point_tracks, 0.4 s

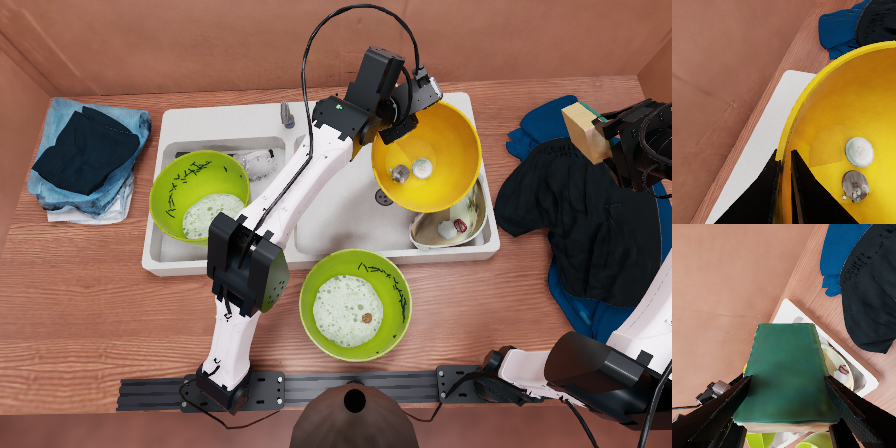R 397 -131 597, -15 -40 90, 52 74 42, 55. L 135 -223 769, 54 -30 79, 47 88 2, 6. Camera 887, -4 -38 -93
0: (676.1, 156.2, 0.489)
1: (596.0, 114.7, 0.582)
2: (608.0, 156.5, 0.613)
10: (377.9, 113.1, 0.674)
11: (409.5, 113.7, 0.769)
12: (403.3, 101.7, 0.768)

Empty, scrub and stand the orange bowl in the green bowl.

0: (676.3, 156.2, 0.489)
1: (599.4, 126.3, 0.590)
2: (604.9, 145.5, 0.604)
10: (410.8, 120.0, 0.638)
11: (437.1, 105.3, 0.727)
12: (434.8, 94.4, 0.719)
